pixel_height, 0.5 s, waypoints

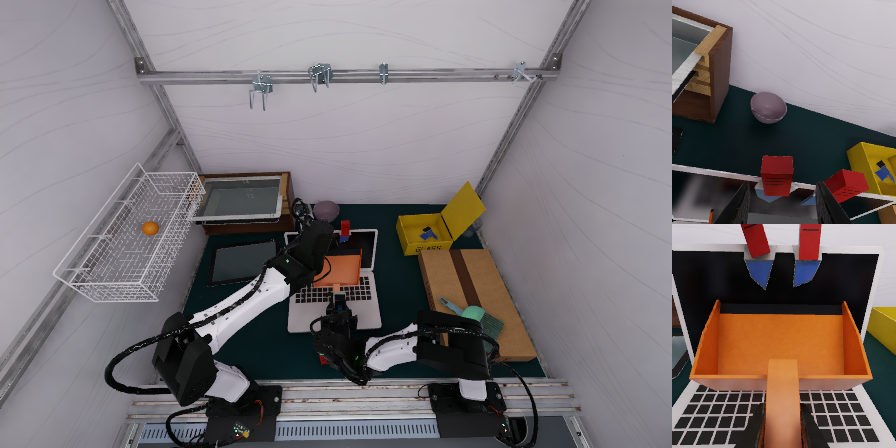R -1 762 379, -3 10 99, 100 0 3, 21. L -50 610 529, 6 36 93, 94 -32 7, 44. Camera 890, 0 75 66, 100 0 0

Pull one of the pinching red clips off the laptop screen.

R336295123500499499479 L322224271502501501501
